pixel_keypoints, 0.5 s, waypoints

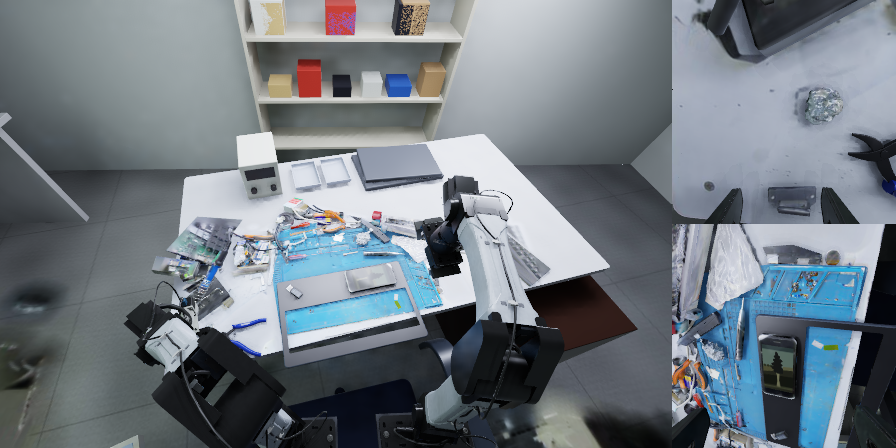R 226 77 729, -9 41 91, 20 90 -39, 91. L -344 314 738, -14 44 89, 95 -19 24, 52. Camera 806, 2 -63 -78

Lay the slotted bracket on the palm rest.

R612520500583514502599581498 L353690515374695502366699520
